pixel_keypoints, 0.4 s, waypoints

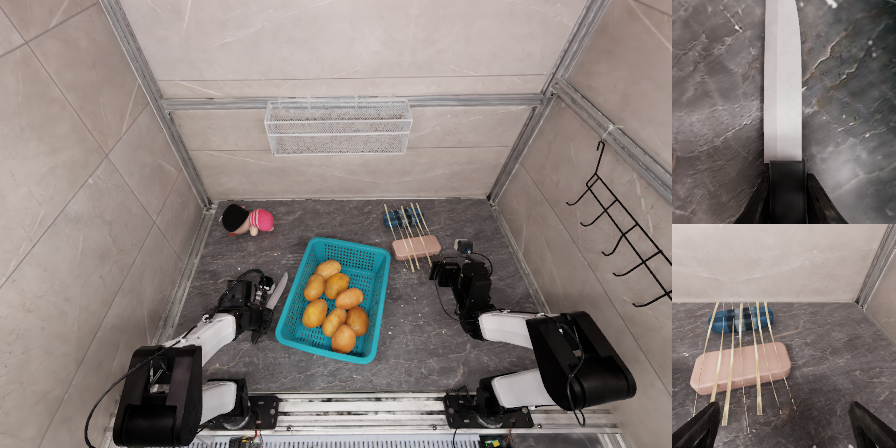R 342 104 900, 7 -53 85, 100 2 -7, 92. L -213 277 905, 17 26 95, 94 25 -23, 24. Camera 883, -1 -65 -76

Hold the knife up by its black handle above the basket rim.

R627590500602551501626551505 L409636488431636493425634487
